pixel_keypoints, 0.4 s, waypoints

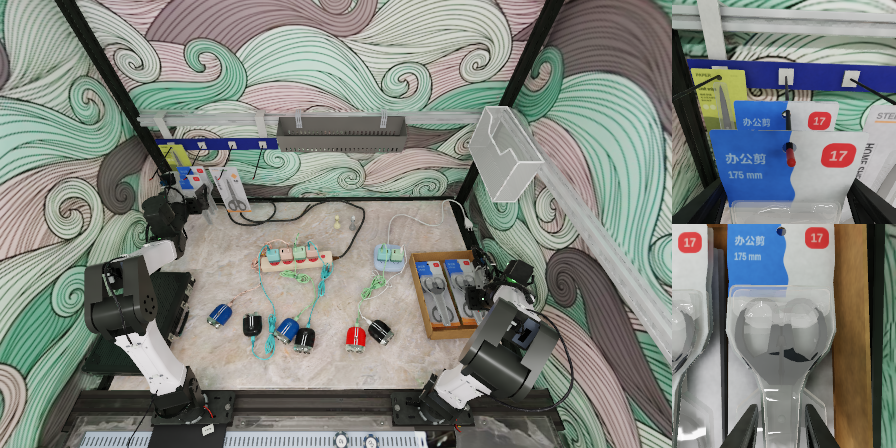R 422 226 883, 3 24 97, 100 -4 -2, 33. L -466 -115 920, 0 -75 66, 100 -3 -3, 84. Camera 883, -1 -64 -77

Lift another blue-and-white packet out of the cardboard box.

R656610500629610500643609500 L346478526373438521345439521
